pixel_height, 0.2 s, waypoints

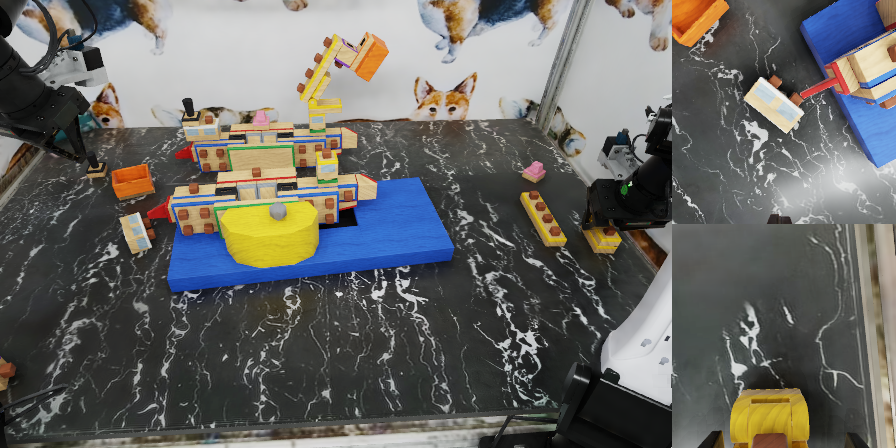R 446 475 530, 3 92 39, 100 -1 -6, 55. L -341 309 485, 15 95 28, 93 -5 -36, 0. Camera 505, 0 67 74, 100 0 0

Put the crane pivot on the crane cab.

R602226024498501503501 L077153195500501499500
